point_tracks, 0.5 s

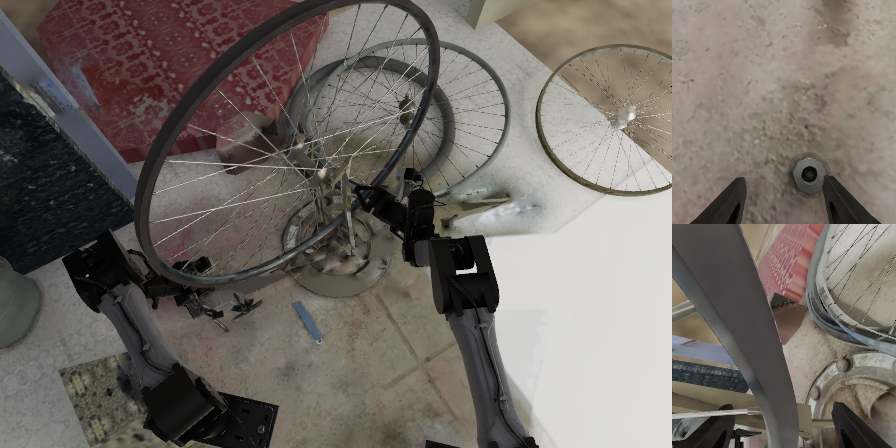R 78 -77 1108, -65 -52 55, 51 22 83, 72. L -361 158 1201, 54 2 84, 47 82 -32, 57. Camera 1194, 0 -41 -91
0: (401.5, 218.0, 1.043)
1: (358.2, 188.4, 1.070)
2: (374.7, 198.6, 1.146)
10: (167.0, 285.6, 1.100)
11: (210.2, 293.7, 1.189)
12: (199.8, 269.3, 1.214)

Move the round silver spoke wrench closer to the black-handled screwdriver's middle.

0: (417.6, 224.6, 1.005)
1: (372.3, 193.0, 1.028)
2: (388.3, 201.7, 1.106)
10: (173.0, 291.2, 1.112)
11: (216.1, 299.6, 1.196)
12: (205.8, 275.4, 1.224)
